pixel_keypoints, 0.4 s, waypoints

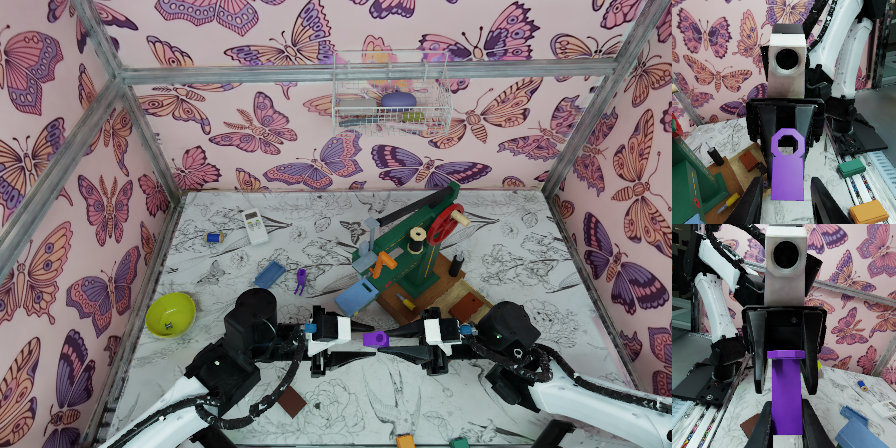R 79 192 632, -100 -1 -8, -2 -90 43, 18. L 49 187 621, 100 2 9, 2 89 -45, 35. Camera 880, -2 -64 -77

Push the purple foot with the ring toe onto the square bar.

R646671481573675493572653492 L419681481498701494495642483
